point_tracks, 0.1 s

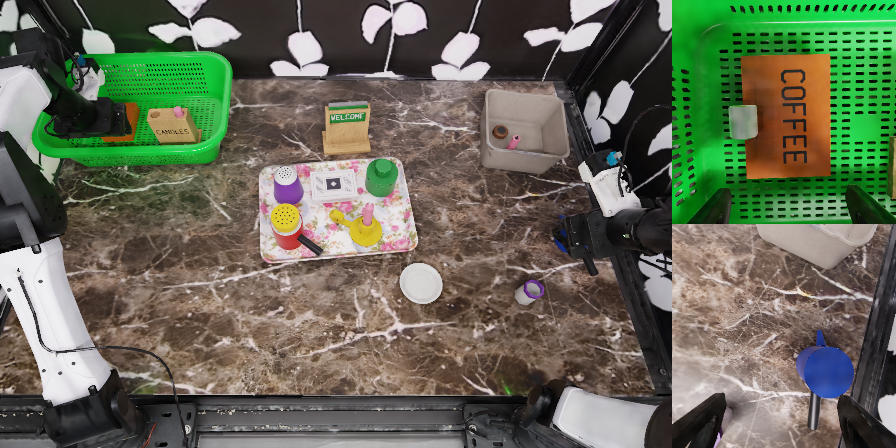R 404 3 670, -8 -4 100, 96 -25 7, 80. L -467 -191 838, -2 10 99, 100 -5 3, 78. Camera 719, 1 -45 -89
0: (644.2, 229.6, 0.550)
1: (554.7, 233.6, 0.666)
2: (611.2, 218.0, 0.674)
10: (71.3, 108.2, 0.719)
11: (132.0, 129.6, 0.840)
12: (83.3, 131.5, 0.837)

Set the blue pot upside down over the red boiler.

0: (651.0, 228.7, 0.561)
1: (561.0, 235.4, 0.675)
2: (616.3, 222.0, 0.685)
10: (69.0, 106.2, 0.714)
11: (130.6, 127.6, 0.835)
12: (81.1, 129.5, 0.832)
